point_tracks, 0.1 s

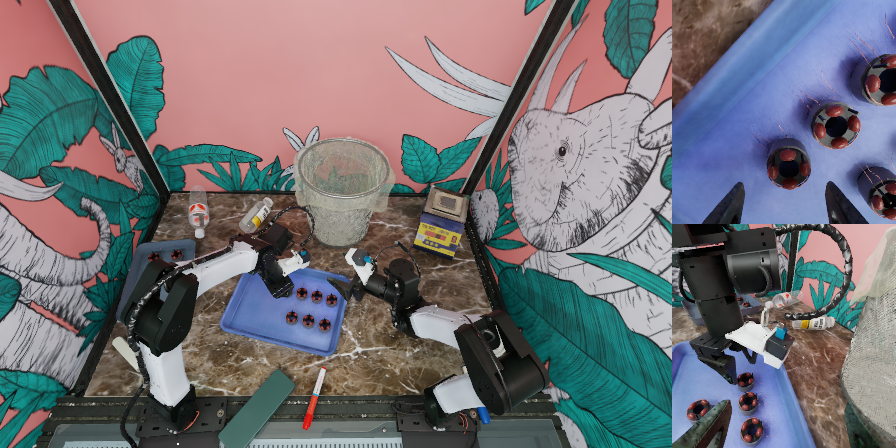R 9 119 846, -84 -32 43, 52 -69 51, 80. L -158 185 939, 15 52 84, 57 64 -51, 53. Camera 900, 4 -63 -77
0: (379.9, 286.5, 0.794)
1: (329.6, 282.8, 0.821)
2: (348.8, 254.6, 0.872)
10: (269.5, 270.0, 0.839)
11: (288.8, 295.6, 0.921)
12: (276.8, 277.2, 0.958)

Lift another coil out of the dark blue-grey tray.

0: (379.9, 286.4, 0.794)
1: (329.5, 282.9, 0.821)
2: (348.8, 254.5, 0.872)
10: (253.1, 264.6, 0.818)
11: (274.7, 290.9, 0.901)
12: (262.0, 272.6, 0.937)
